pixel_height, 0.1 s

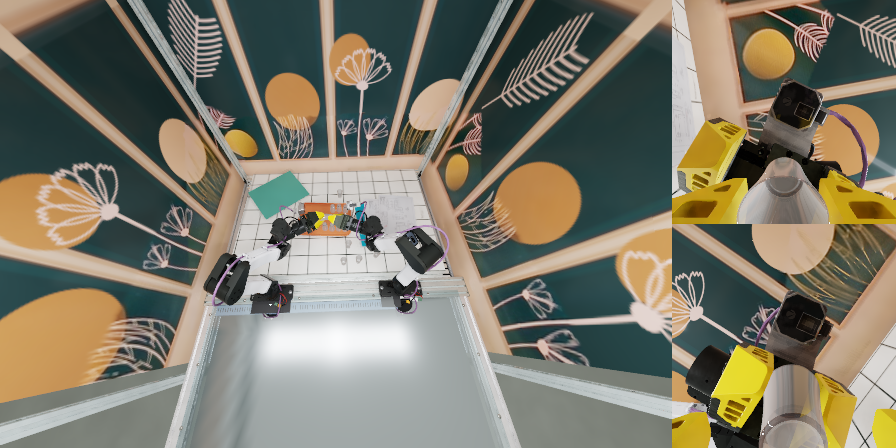R -34 703 431, -95 -20 25, -2 81 58, 69. L -75 702 434, 89 -9 45, -1 -98 -18, 31. Camera 946, -2 87 49, 100 2 0

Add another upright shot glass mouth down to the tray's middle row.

R331217243500500500460 L322217244500500500487
